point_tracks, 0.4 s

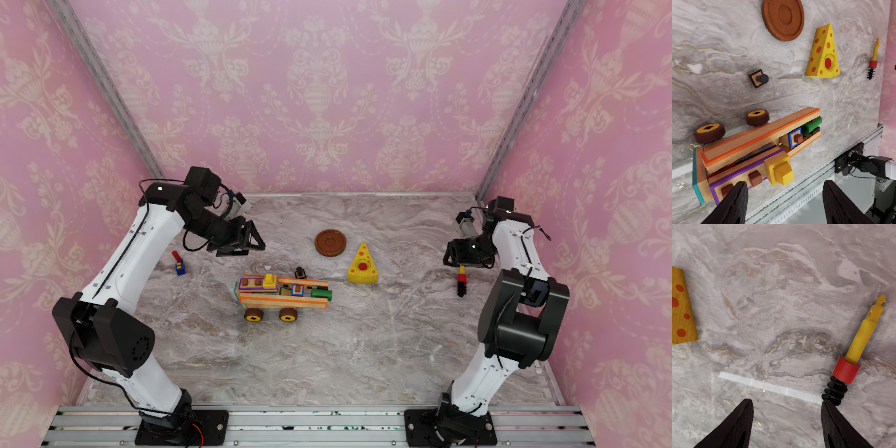R 330 104 888, -24 39 89, 97 6 24, 52. L -202 59 775, 56 44 71, 83 -26 -49, 55. Camera 872, -1 -64 -77
0: (482.7, 247.2, 0.781)
1: (443.2, 261.1, 0.879)
2: (466.0, 261.8, 0.896)
10: (211.6, 227.2, 0.690)
11: (263.8, 245.0, 0.757)
12: (242.2, 251.8, 0.794)

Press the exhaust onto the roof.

0: (482.8, 246.5, 0.832)
1: (453.4, 267.0, 0.930)
2: (478.7, 271.6, 0.924)
10: (242.4, 224.0, 0.737)
11: (284.9, 246.4, 0.808)
12: (265.0, 240.5, 0.851)
